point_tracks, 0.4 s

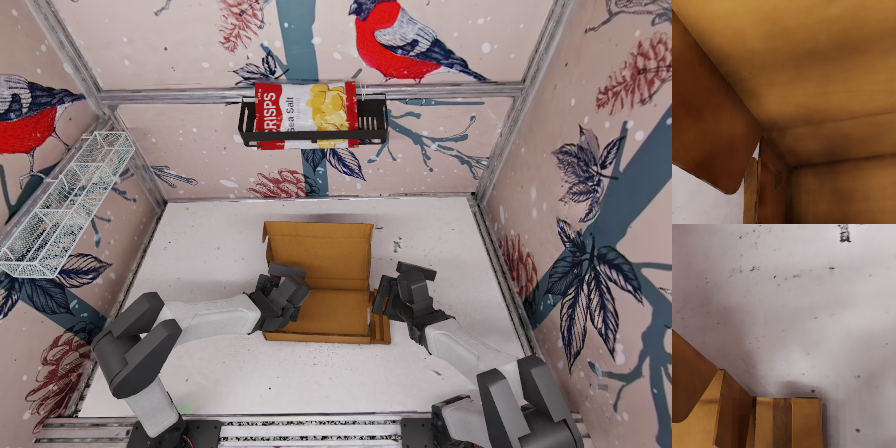R 134 222 912, -19 -12 97, 94 25 22, 67. L -172 226 942, -15 -13 98, 95 26 18, 74. Camera 887, -2 -65 -76
0: (402.8, 324.6, 0.795)
1: (370.9, 303.0, 0.903)
2: (400.4, 309.2, 0.922)
10: (273.2, 322.7, 0.824)
11: (290.8, 308.5, 0.951)
12: (257.8, 301.2, 0.934)

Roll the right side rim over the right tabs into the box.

0: (400.7, 330.3, 0.802)
1: (368.8, 308.0, 0.909)
2: (398.0, 314.8, 0.929)
10: (273.1, 323.4, 0.824)
11: (290.7, 309.9, 0.950)
12: (257.7, 302.3, 0.933)
